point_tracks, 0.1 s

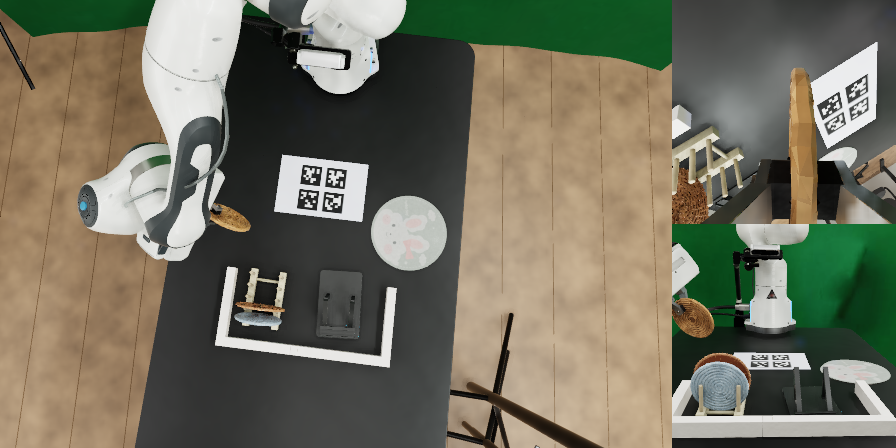R -252 -20 1091, 50 2 87, 47 -85 -25, 9. Camera 1242, 0 -17 -99
0: (168.1, 212.4, 0.987)
1: (210.4, 220.5, 1.095)
2: (216.2, 208.5, 1.087)

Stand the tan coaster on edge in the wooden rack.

0: (185.3, 222.7, 0.972)
1: (221.1, 229.7, 1.084)
2: (225.0, 220.9, 1.081)
